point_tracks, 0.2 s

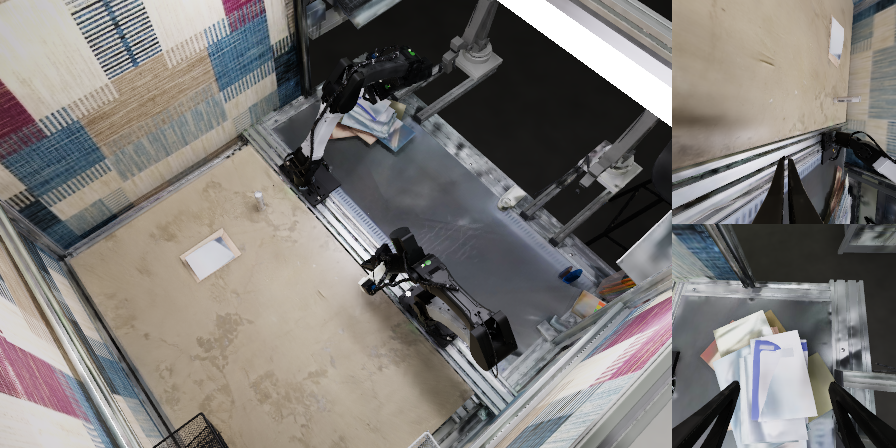R 134 -459 1741, -45 -4 89, 74 -58 35, 92. L 89 119 1501, -71 8 70, -48 -78 -40, 4. Camera 1491, 0 -45 -89
0: (394.3, 82.4, 1.634)
1: (363.2, 98.0, 1.721)
2: (386.5, 81.9, 1.760)
10: (398.7, 263.1, 1.417)
11: (364.4, 261.3, 1.496)
12: (368.0, 267.3, 1.505)

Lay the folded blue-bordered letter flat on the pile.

0: (393.2, 80.9, 1.617)
1: (362.4, 97.5, 1.706)
2: (386.0, 81.2, 1.744)
10: (398.7, 263.2, 1.418)
11: (364.4, 261.4, 1.496)
12: (368.0, 267.4, 1.506)
